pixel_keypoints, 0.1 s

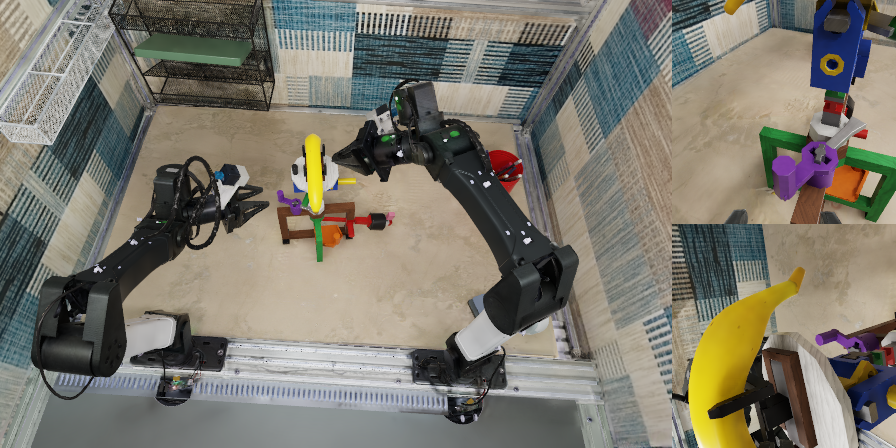R 7 -128 797, -82 4 57, 49 56 66, 2. L -165 -56 895, 87 -23 44, 42 80 -42, 33. Camera 946, 2 -49 -87

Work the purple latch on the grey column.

R555392519496402511500409507 L369479500430477498421446502
